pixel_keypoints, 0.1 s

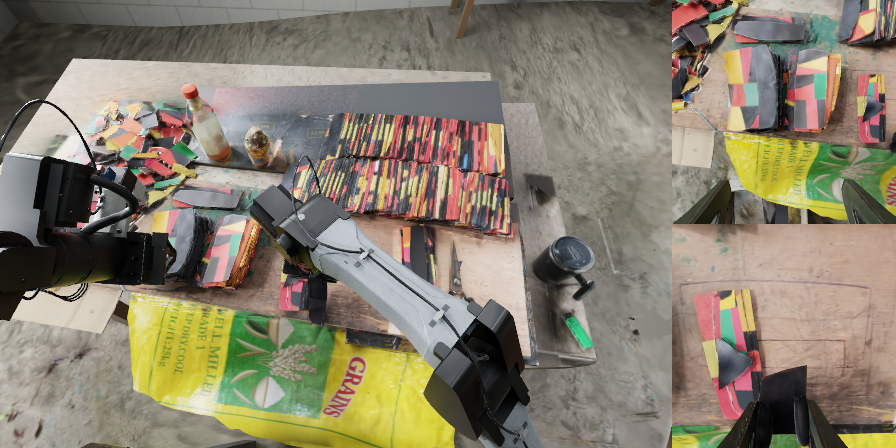R -32 83 665, 5 29 96, 99 11 -8, 34. L -285 46 514, 2 6 100, 100 5 -2, 80. Camera 700, 0 -50 -87

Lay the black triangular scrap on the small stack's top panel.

R483521584476542568499546570 L250551500345548500276543500
